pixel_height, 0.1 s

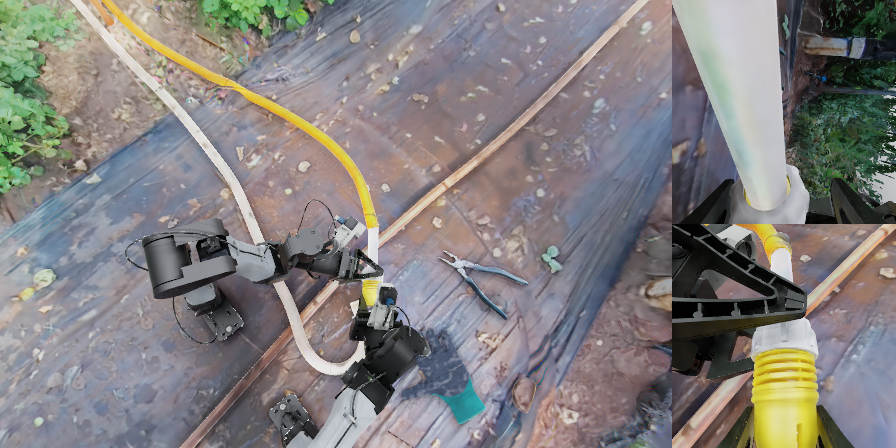R 79 912 93, -5 59 81, 98 18 -8, 42. L 83 899 152, 95 24 -19, 24 -97 -5, 69. Camera 1002, 0 96 29, 100 0 0

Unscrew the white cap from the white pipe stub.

R371301090500500500486 L373274098501503501501
